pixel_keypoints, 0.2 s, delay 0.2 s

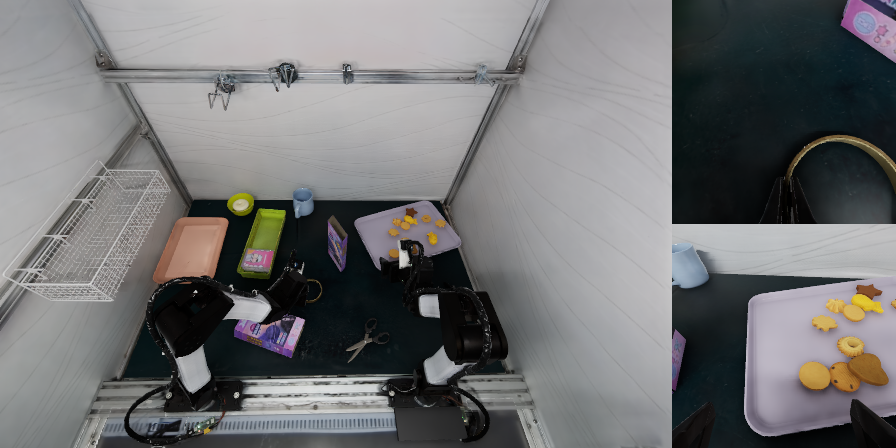R 206 121 982, -23 -42 88, 97 -12 20, 94. L -132 221 991, 15 -9 98, 97 20 -13, 6. Camera 927, 1 -63 -78

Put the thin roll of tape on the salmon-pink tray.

L449605475460590480457589478
